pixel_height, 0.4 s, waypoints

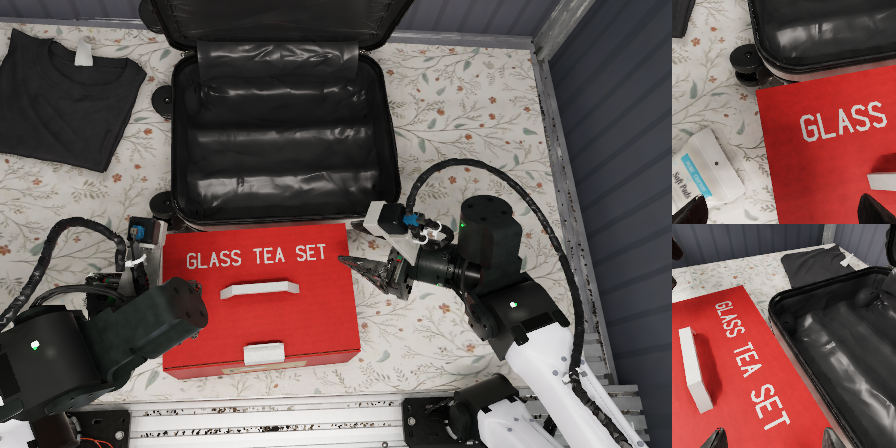R 105 675 233, -87 37 32, 35 1 94, 51. L -144 689 171, 7 79 61, 100 -2 -8, 83. Camera 886, 11 93 36, 99 -12 0

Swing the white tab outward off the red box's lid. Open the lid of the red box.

R298281194498448495499 L206332203489495504499
